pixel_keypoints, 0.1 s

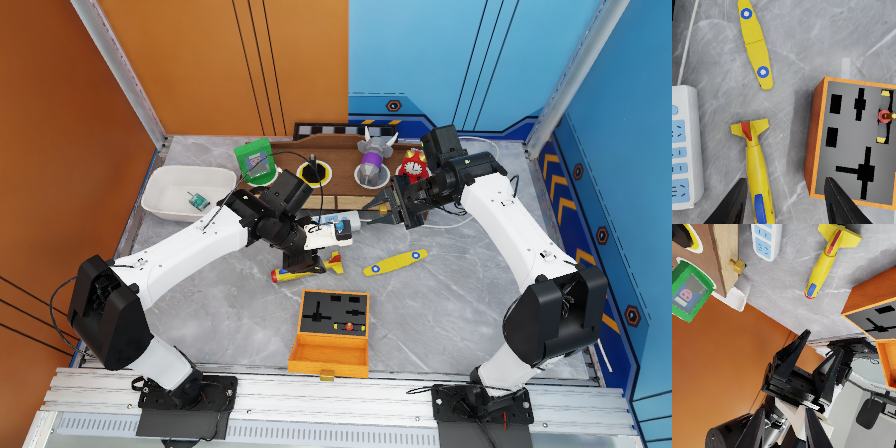R 69 -19 784, -79 29 54, 30 95 -7, 27. L -34 72 836, 51 41 76, 5 86 -50, 54. Camera 905, -2 -54 -84

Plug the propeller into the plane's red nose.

R589456500 L465538469486605472485554483
